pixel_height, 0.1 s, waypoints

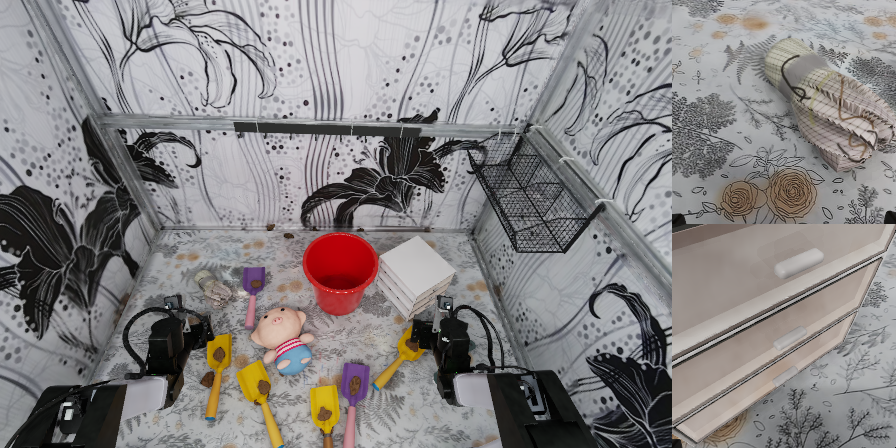R 294 822 425, 10 48 87, 100 -4 -9, 93. L -357 814 411, -15 49 86, 98 -5 20, 86. Camera 893, 2 73 69, 100 -3 0

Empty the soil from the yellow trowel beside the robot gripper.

L192336077474500499492
